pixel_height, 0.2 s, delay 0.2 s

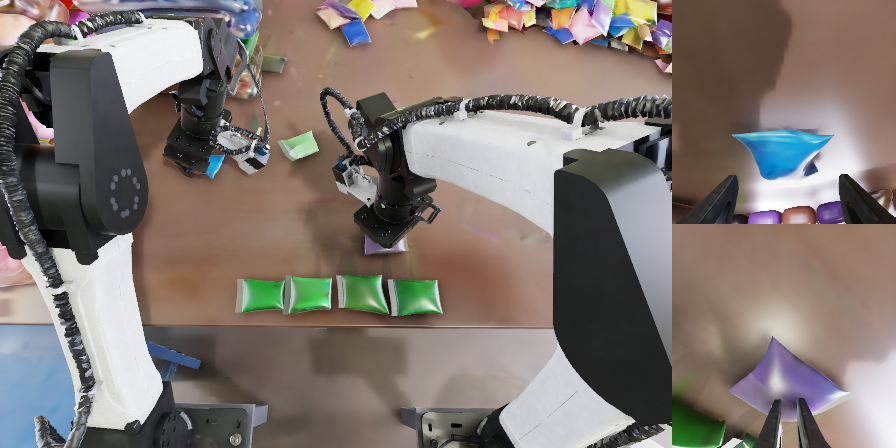R 85 541 234, 1 100 -3, 72 1 69, 11. L -242 534 381, -37 93 1, -23 -8 -97, 71. Camera 565, 0 91 42, 100 0 0

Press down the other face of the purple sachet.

R388245001496501499499 L199161014504496509501
